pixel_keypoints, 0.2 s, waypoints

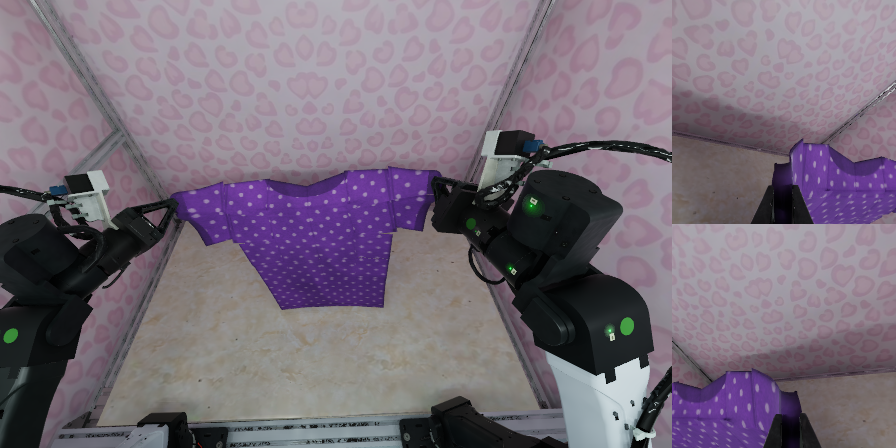R 167 -64 445, -27 -61 75, 92 8 39, 11. L -299 -32 501, 40 -64 65, 72 -22 -66, 11. Camera 832, -2 -67 -74

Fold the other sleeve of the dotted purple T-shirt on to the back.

R658542522593474520602477516 L252574414328500455323504439
